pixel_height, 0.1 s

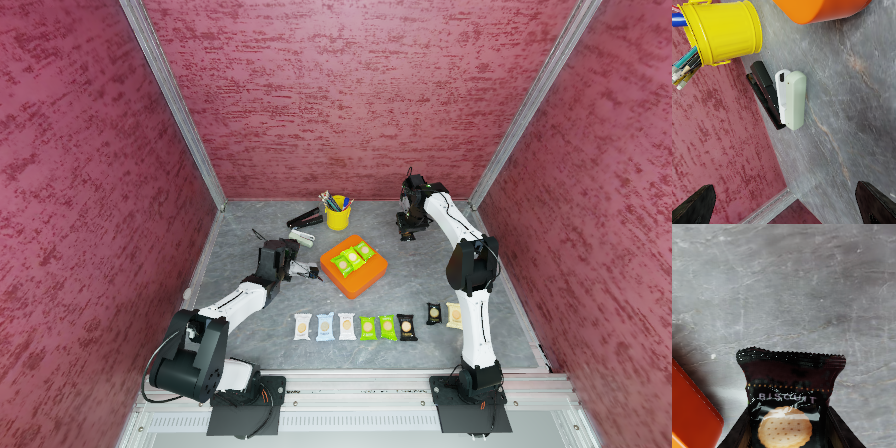R 269 783 627, -3 98 21, 99 0 14, 41. L -145 767 513, 15 55 82, -26 82 -50, 91. Camera 893, 1 77 64, 100 -1 0

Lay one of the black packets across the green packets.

R406229119502500500498 L291253126500500500501
